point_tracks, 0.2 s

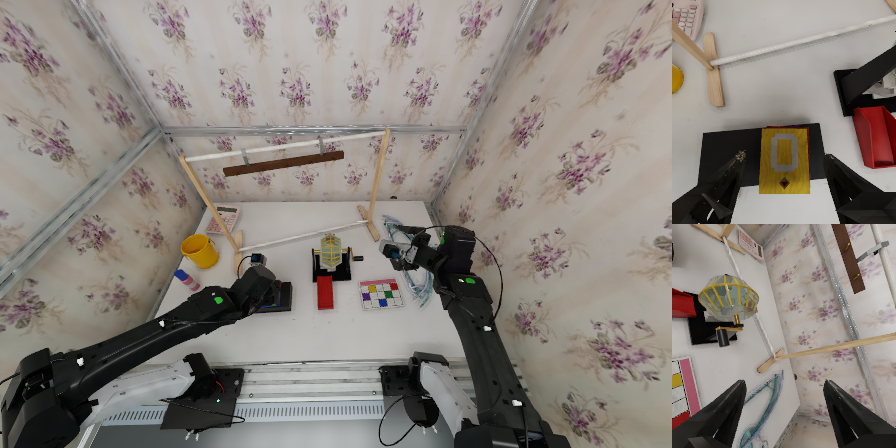R 168 46 639, -56 -34 76, 23 -94 -25, 79. L -230 199 701, -1 1 100, 100 1 1, 81. Camera 791, 1 -64 -77
0: (429.3, 258.5, 0.548)
1: (388.3, 254.8, 0.652)
2: (398.5, 223.7, 0.626)
10: (250.0, 297.9, 0.581)
11: (280.2, 285.9, 0.701)
12: (248.8, 285.5, 0.701)

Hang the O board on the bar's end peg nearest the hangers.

0: (429.3, 258.5, 0.548)
1: (388.3, 255.0, 0.652)
2: (398.6, 223.6, 0.626)
10: (251.9, 300.6, 0.595)
11: (281.2, 288.5, 0.715)
12: (250.3, 288.1, 0.715)
